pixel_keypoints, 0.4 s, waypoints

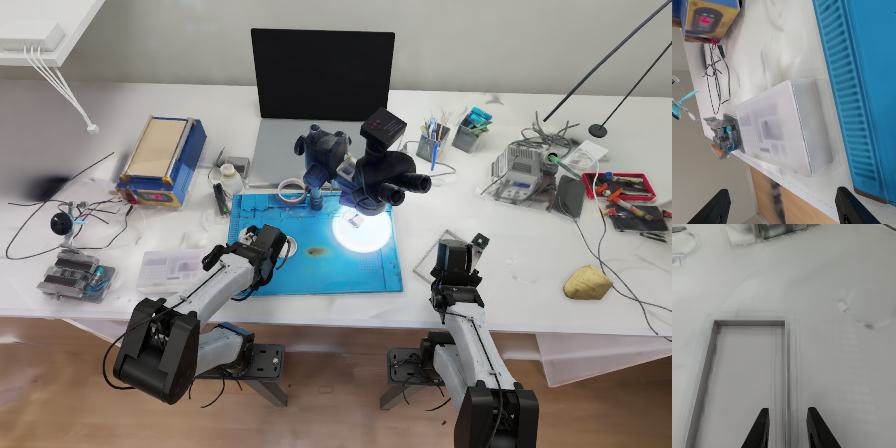R 321 109 925, 49 -15 86, 76 56 -33, 28. L -293 107 902, -72 2 70, 58 56 58, 72. Camera 928, 1 -52 -85

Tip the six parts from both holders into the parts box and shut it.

done
